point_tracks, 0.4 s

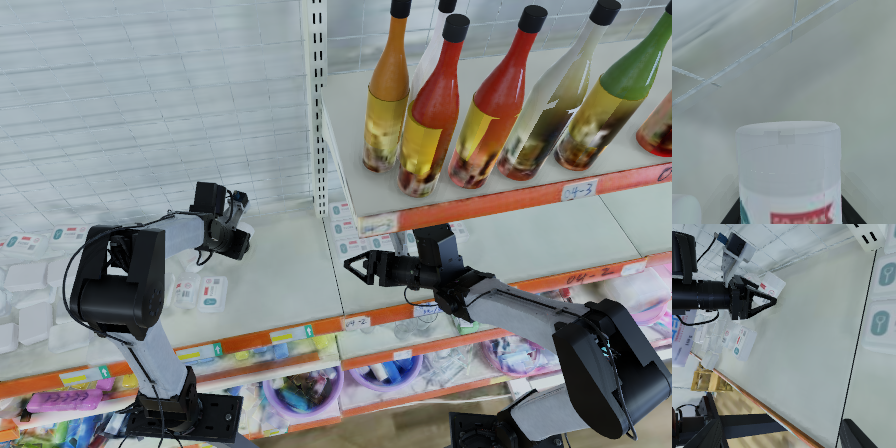R 48 84 845, -82 -5 57, 56 10 82, 73. L -241 50 1001, 14 18 97, 94 30 -19, 47. Camera 885, 2 -55 -83
0: (413.3, 271.4, 0.777)
1: (347.1, 264.0, 0.807)
2: (370.4, 264.9, 0.884)
10: (216.6, 237.1, 0.884)
11: (249.5, 248.8, 0.995)
12: (225.0, 240.4, 1.007)

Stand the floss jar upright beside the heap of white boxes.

0: (383.9, 256.0, 0.801)
1: (318.2, 251.8, 0.792)
2: (332.3, 254.5, 0.880)
10: (216.0, 235.6, 0.883)
11: (240.7, 244.3, 0.998)
12: (232.3, 241.5, 1.002)
